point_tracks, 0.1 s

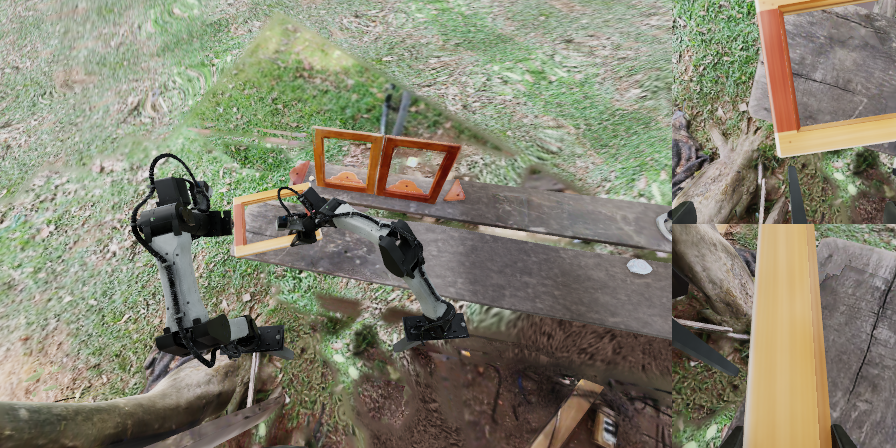R -158 55 986, -69 50 52, -22 -83 51, 41. L -351 4 792, 0 4 100, 100 -8 0, 94. Camera 1005, -2 -49 -87
0: (314.0, 222.4, 0.924)
1: (293.4, 246.5, 0.971)
2: (291.2, 232.0, 1.002)
10: (193.4, 223.7, 0.672)
11: (234.6, 223.9, 0.793)
12: (195.3, 226.9, 0.792)

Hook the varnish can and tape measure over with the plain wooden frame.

0: (313.7, 222.9, 0.928)
1: (292.2, 242.0, 0.984)
2: (291.3, 237.2, 0.994)
10: (193.4, 223.8, 0.672)
11: (234.6, 223.9, 0.792)
12: (195.3, 226.9, 0.792)
